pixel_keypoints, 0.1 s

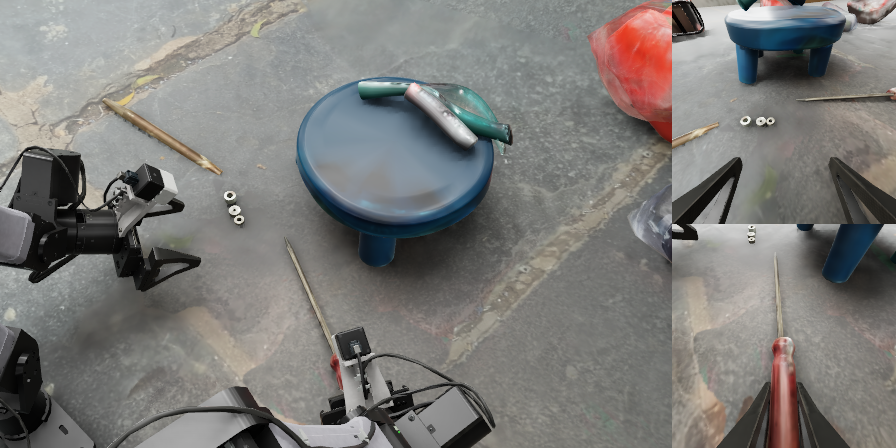R 21 206 875, -21 -20 96, 95 -26 16, 26. L -206 13 978, 83 2 55, 34 77 -54, 92. Camera 856, 0 -57 -82

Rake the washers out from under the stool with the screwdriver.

R543828505507755505523748501 L257512500357564500338467500
